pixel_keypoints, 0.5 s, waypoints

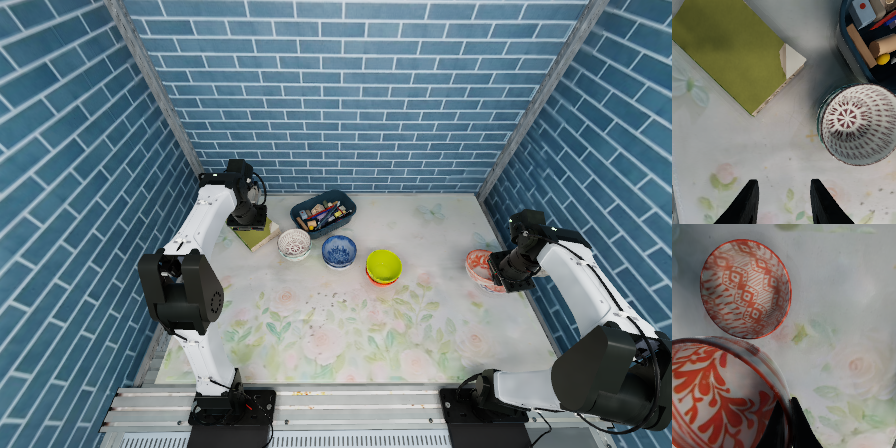R 442 157 704, 13 51 85, 13 84 -53, 7. L -246 9 788, -1 38 92, 100 1 0, 38. Camera 796, 1 -63 -77

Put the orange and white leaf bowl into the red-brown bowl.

R695551524673570518675579525 L408479500432505500410504500
